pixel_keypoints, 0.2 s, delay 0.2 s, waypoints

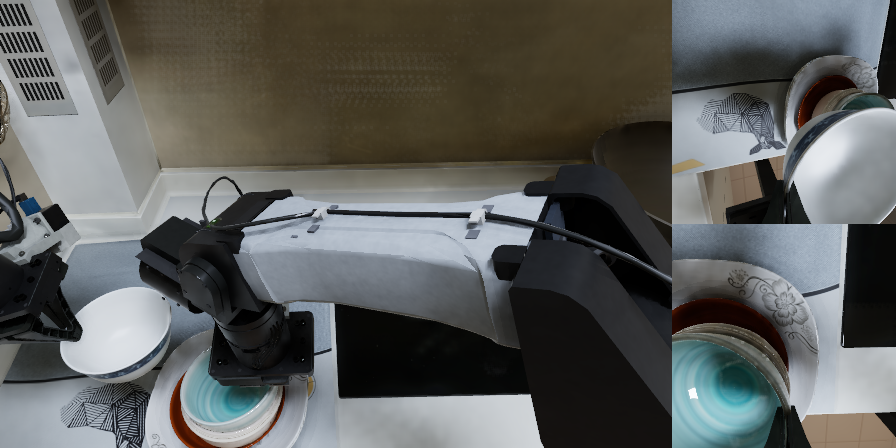R -71 171 527, 3 60 80, 100 -4 -1, 3. L -284 115 485, 34 60 73, 94 -28 -21, 3. Camera 569, -2 -75 -66

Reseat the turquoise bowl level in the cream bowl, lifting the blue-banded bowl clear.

R432656457430707475447708478 L138573501243657501228663499
